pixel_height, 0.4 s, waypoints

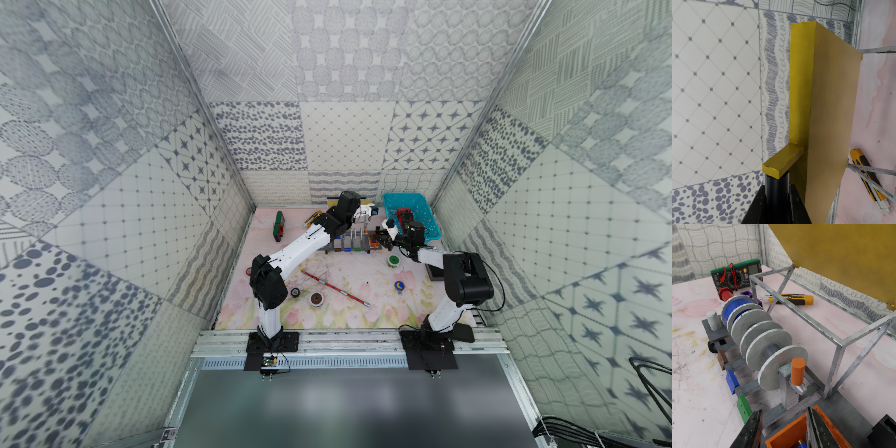R 198 741 536, -82 28 50, 52 2 85, 28. L 59 557 577, 18 36 92, 0 93 -37, 13. Camera 887, 0 77 63, 100 0 0

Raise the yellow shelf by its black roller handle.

R376233154501500501499 L350197348503502500493
